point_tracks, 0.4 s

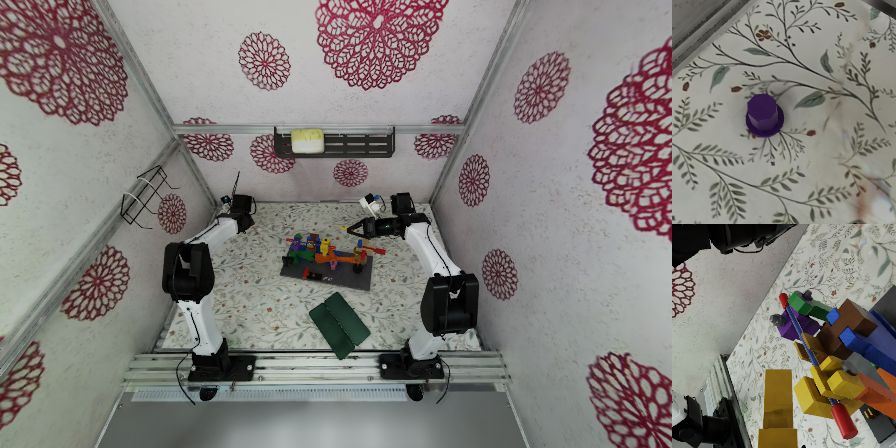R 52 22 778, -93 11 34, 35 9 93, 14. L -424 -4 991, -48 1 88, 77 -47 43, 53. Camera 887, 0 -64 -77
0: (387.2, 226.6, 0.738)
1: (349.9, 230.2, 0.762)
2: (352.7, 230.8, 0.794)
10: (240.6, 222.5, 0.886)
11: (245.4, 219.1, 1.007)
12: (229.1, 227.1, 0.975)

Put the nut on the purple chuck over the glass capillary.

0: (387.1, 226.6, 0.738)
1: (350.4, 230.4, 0.769)
2: (352.1, 230.7, 0.787)
10: (240.4, 221.9, 0.919)
11: (242.9, 219.9, 1.038)
12: (228.1, 229.0, 1.003)
